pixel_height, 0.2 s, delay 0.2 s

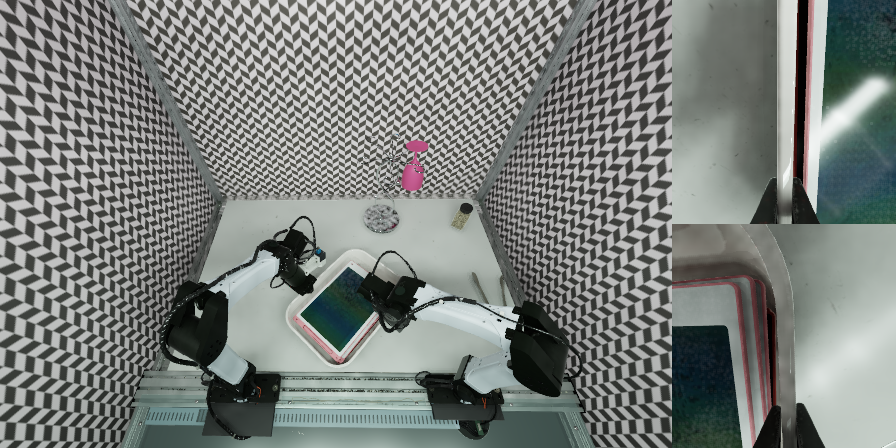R 140 815 303, 6 96 26, 71 15 -69, 8. L -106 821 386, 31 95 2, 72 -22 -66, 7. Camera 907, -2 78 62, 100 2 0

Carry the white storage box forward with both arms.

R393291172507499498492 L306267172507501501493
